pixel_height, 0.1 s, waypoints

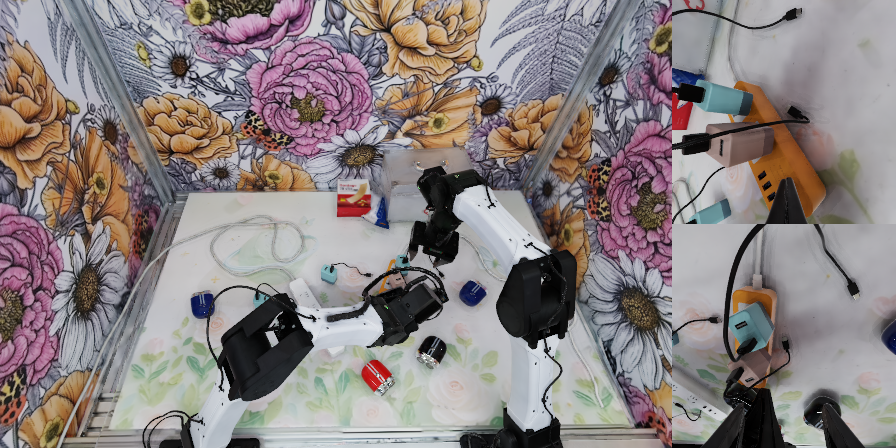R 208 741 516, -14 99 -1, 96 13 -25, 56. L 148 821 445, 19 71 68, 38 59 -72, 0. Camera 881, 0 76 65, 100 0 0

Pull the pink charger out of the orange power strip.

R412260145504490495499 L395296074505499499500
